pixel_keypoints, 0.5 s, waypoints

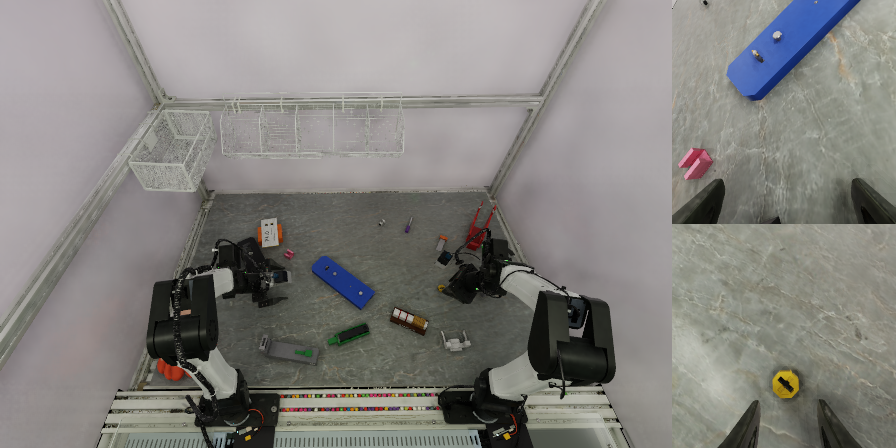R 346 191 925, -36 29 89, 65 -60 46, 42. L -166 183 937, 70 13 70, 13 94 -32, 89. Camera 881, -1 -63 -78

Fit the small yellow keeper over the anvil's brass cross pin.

R638586520603602519612585515 L412588500448618498445560502
